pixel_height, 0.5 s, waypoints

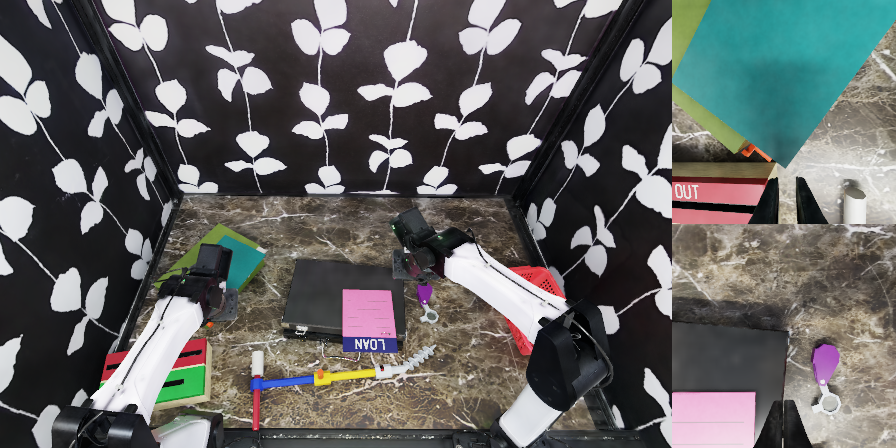R 184 741 473, 0 90 43, 100 1 -2, 0. L -267 759 375, -20 92 34, 98 17 11, 13. Camera 893, 1 77 64, 100 -1 0

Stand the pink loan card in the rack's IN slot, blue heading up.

R409269153500500500500 L241322144537559536507
